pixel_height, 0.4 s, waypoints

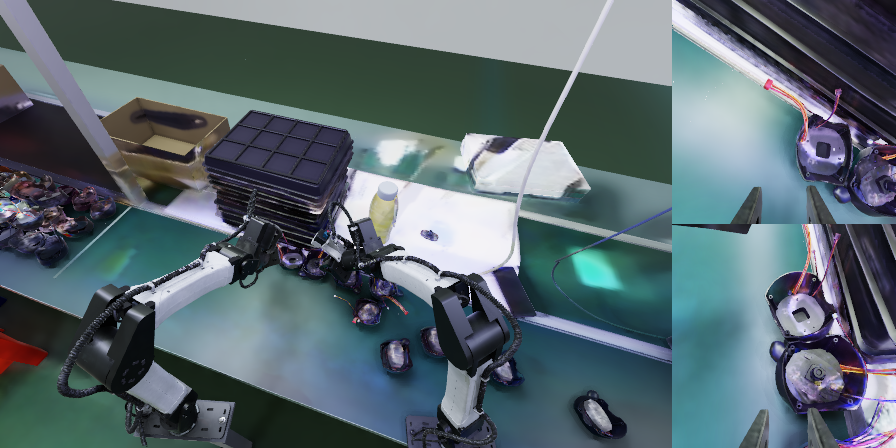R -8 749 484, -68 67 30, 41 0 91, 24. L -180 732 506, 0 76 64, 96 -19 22, 29. Camera 844, 2 76 65, 100 -3 0

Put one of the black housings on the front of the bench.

R318259062503500501499 L276254060503499498499
